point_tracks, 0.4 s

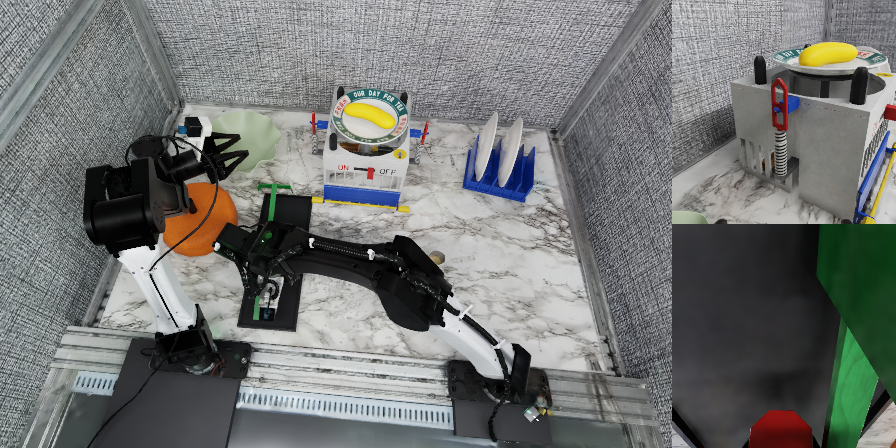R -138 97 904, -8 16 98, -99 -10 -6, 20. L -220 -175 893, 89 -40 23, 46 77 -45, 50. Camera 871, 1 -51 -86
0: (271.5, 262.8, 0.786)
1: (284.4, 267.2, 0.905)
2: (267.0, 265.5, 0.902)
10: (187.1, 165.7, 0.865)
11: (244.2, 157.1, 0.877)
12: (233.5, 136.3, 0.909)

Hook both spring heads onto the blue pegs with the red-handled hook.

0: (276.4, 256.8, 0.777)
1: (288.2, 262.0, 0.895)
2: (279.4, 261.2, 0.895)
10: (187.0, 165.7, 0.865)
11: (244.2, 157.2, 0.877)
12: (233.4, 136.1, 0.909)
